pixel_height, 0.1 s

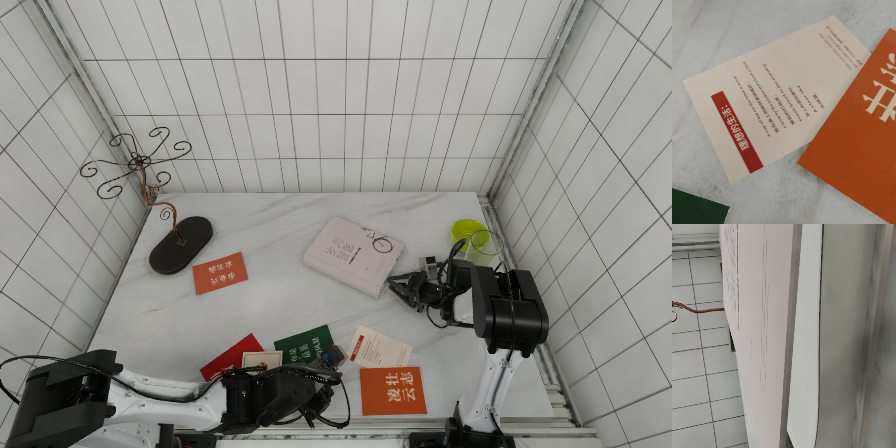R 147 838 497, -84 28 46, 24 96 -15, 27. L -5 794 249, 67 56 49, 58 2 -81, 9. Camera 876, 0 76 65, 100 0 0

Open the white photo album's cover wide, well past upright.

R389283038500501499499 L335374082500500500499
